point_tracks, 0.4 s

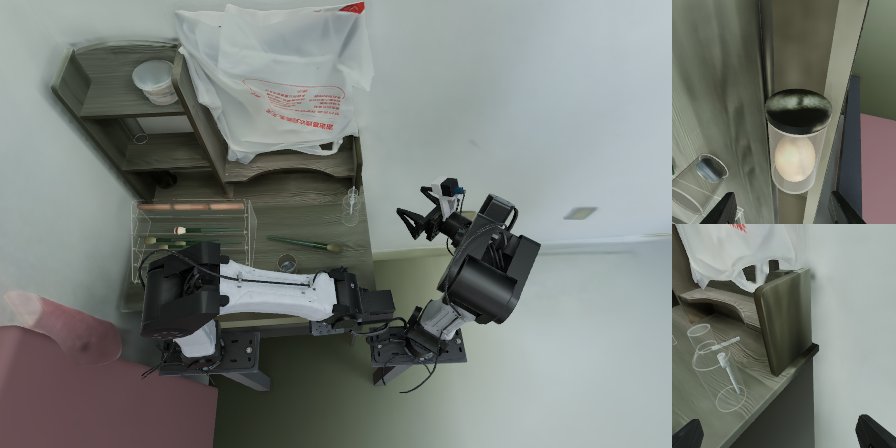R 184 -54 877, -72 -51 46, 69 -57 45, 93. L -36 180 818, -20 14 97, 6 99 -13, 57. Camera 858, 1 -48 -88
0: (457.8, 227.7, 0.822)
1: (399.0, 214.7, 0.852)
2: (427.4, 189.0, 0.903)
10: (330.1, 309.5, 0.702)
11: (321.0, 322.8, 0.813)
12: (318.9, 287.4, 0.823)

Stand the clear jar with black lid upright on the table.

0: (457.8, 227.6, 0.822)
1: (398.9, 214.8, 0.852)
2: (427.5, 188.9, 0.903)
10: (329.2, 311.1, 0.702)
11: (322.9, 323.0, 0.815)
12: (320.3, 287.5, 0.824)
